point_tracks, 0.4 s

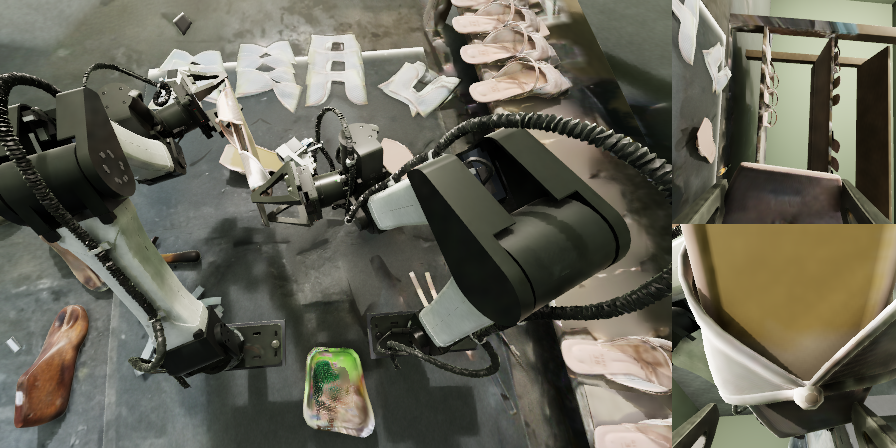R -119 -29 461, -96 28 -6, 3 29 96, 93. L -219 -267 547, 83 -54 18, -2 -34 -94, 76. Camera 745, 4 -30 -95
0: (333.9, 188.5, 0.468)
1: (257.3, 194.4, 0.407)
2: (275.3, 217.6, 0.515)
10: (174.8, 121.2, 0.526)
11: (219.4, 73.4, 0.502)
12: (237.9, 111.1, 0.593)

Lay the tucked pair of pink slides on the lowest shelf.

0: (332.5, 190.3, 0.470)
1: (255.8, 195.2, 0.408)
2: (273.4, 217.8, 0.517)
10: (174.8, 121.2, 0.526)
11: (222.1, 78.9, 0.514)
12: (235.9, 107.0, 0.581)
